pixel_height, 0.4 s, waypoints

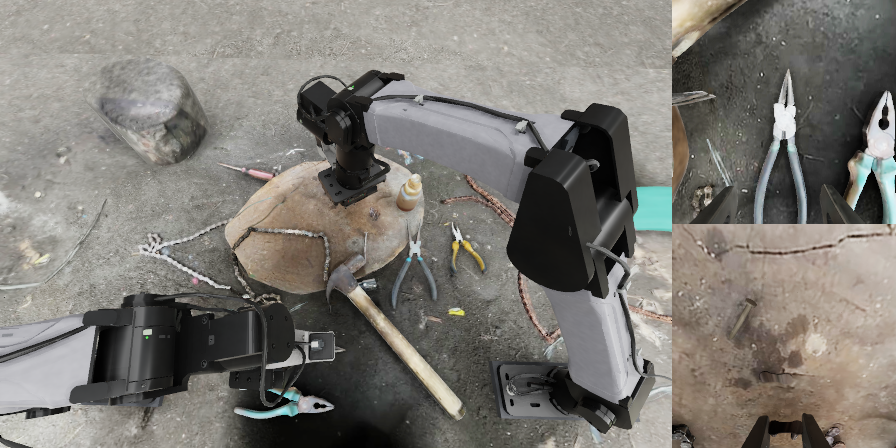R 25 527 284, -2 100 2, 87 1 49, 21. L -77 513 17, 40 91 3, 1 3 -100, 55. Camera 808, 0 92 40, 100 0 0

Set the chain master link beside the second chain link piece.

R349197285500507501496 L288346295500500500499
